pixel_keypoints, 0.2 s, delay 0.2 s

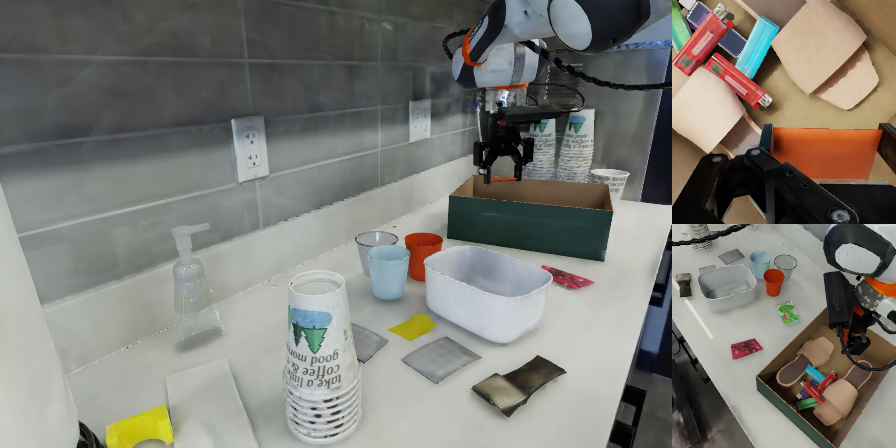R 408 -105 1009, 7 96 26, -98 11 -13, 73. Camera 373, -4 -95 -32

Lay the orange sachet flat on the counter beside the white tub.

R664355488677429488647432489
